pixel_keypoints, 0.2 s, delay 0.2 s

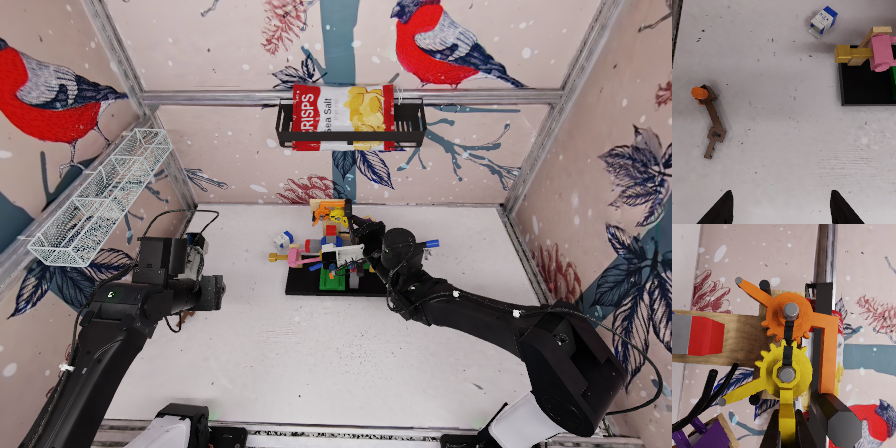R 37 -8 741, -46 -61 64, -9 -69 -72, 8. L -276 140 688, 4 12 99, 100 1 -4, 60. Camera 802, -2 -70 -72

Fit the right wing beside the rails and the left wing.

R543543508515496503516487511 L344605500390597500356596500
